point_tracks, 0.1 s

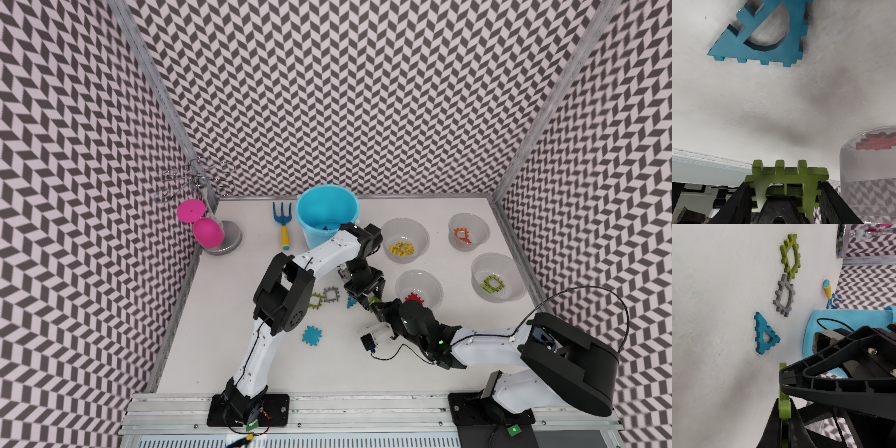R 113 239 855, -58 -19 79, -33 -83 -45, 4. L 105 227 863, 34 84 43, 74 -52 42, 48. Camera 892, -1 -63 -78
0: (406.7, 326.0, 0.760)
1: (376.1, 309.5, 0.860)
2: (373.8, 303.6, 0.849)
10: (359.3, 270.0, 0.812)
11: (379.9, 294.4, 0.877)
12: (363.9, 309.0, 0.849)

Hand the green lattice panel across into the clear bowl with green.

0: (406.7, 326.8, 0.758)
1: (375.8, 309.7, 0.857)
2: (373.8, 304.9, 0.848)
10: (358.2, 269.9, 0.811)
11: (380.9, 292.4, 0.880)
12: (360.5, 311.3, 0.843)
